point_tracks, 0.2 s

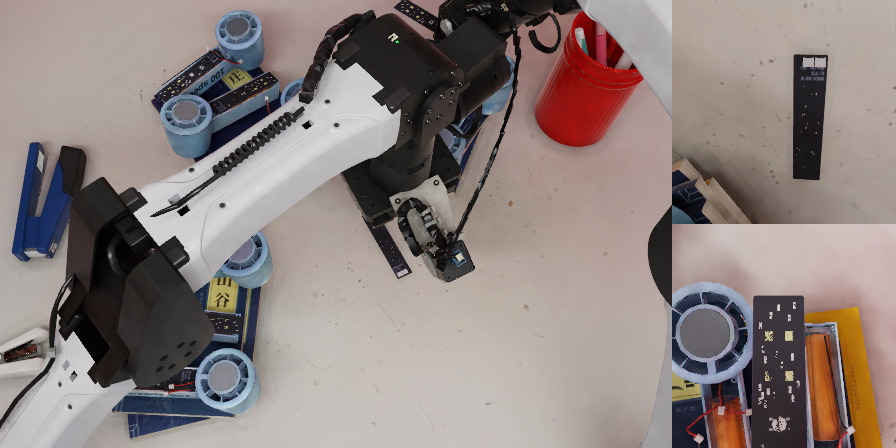R 126 -214 710, -37 2 93, 68 -68 28, 19. L 67 -21 691, 7 36 93, -90 43 -10, 44. Camera 711, 1 -44 -90
0: (517.2, -7.2, 0.599)
1: (438.1, 41.4, 0.705)
2: (460.0, 20.8, 0.716)
10: (400.5, 152.6, 0.579)
11: (371.4, 217.0, 0.688)
12: (424.1, 191.6, 0.694)

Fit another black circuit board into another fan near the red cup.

0: (518.3, -0.1, 0.605)
1: (445.1, 46.2, 0.714)
2: (456.2, 35.9, 0.720)
10: (397.6, 162.2, 0.590)
11: (365.9, 228.3, 0.695)
12: (417.3, 204.0, 0.704)
